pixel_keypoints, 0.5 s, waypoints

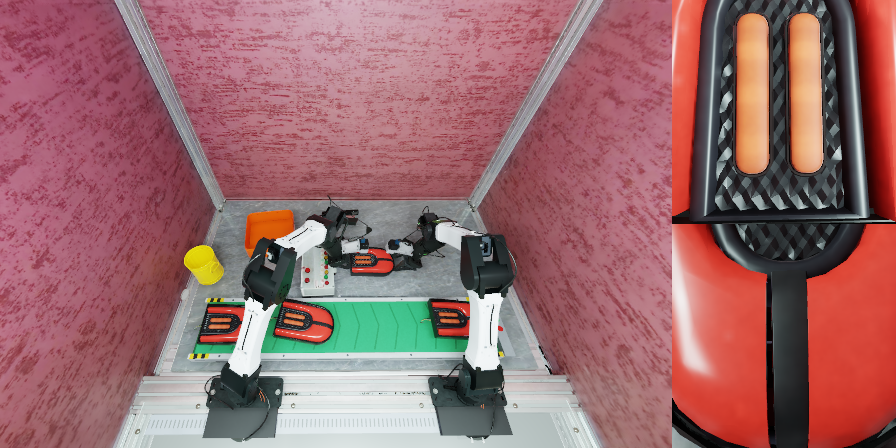R 222 147 1020, -64 51 58, -4 -77 63, 50. L 37 138 991, 43 56 71, 6 77 -64, 40. Camera 892, 1 -64 -77

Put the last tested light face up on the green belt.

R583535496557569492554545492 L499530495515567491513542497
